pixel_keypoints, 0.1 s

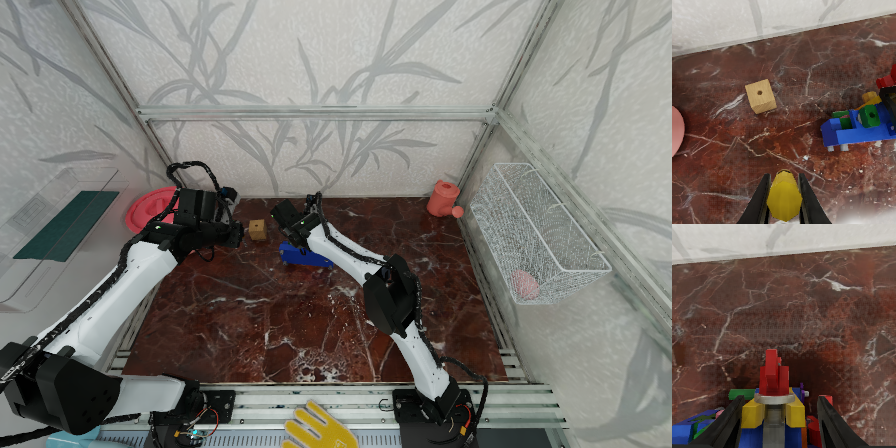R -75 22 836, 10 -7 99, 99 9 -9, 54. L -277 17 718, 14 -4 99, 98 17 -13, 17. Camera 797, 0 -64 -77

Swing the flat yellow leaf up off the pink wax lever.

R467519448462511456489515456 L376514500408511501398507499
